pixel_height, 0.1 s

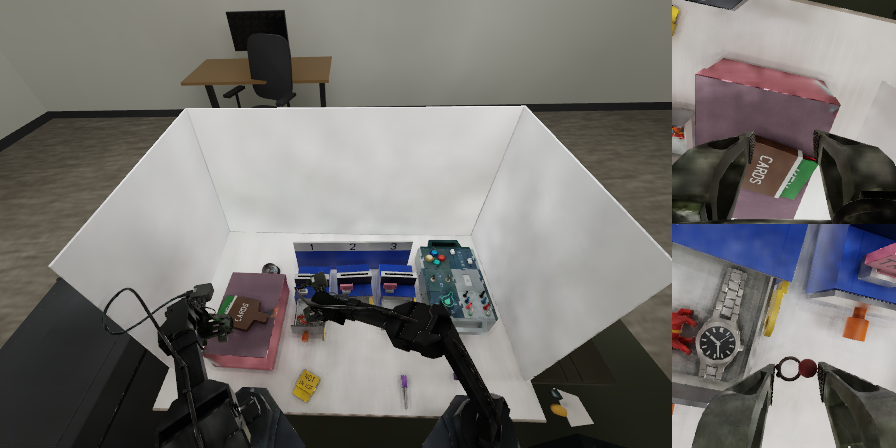R -39 917 459, 13 94 33, 95 -21 24, 30. L -361 783 314, -1 100 9, -99 1 -15, 50. Camera 1010, -2 72 69, 100 3 0

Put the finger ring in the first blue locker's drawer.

R322311090501498503489 L215341227500500500499
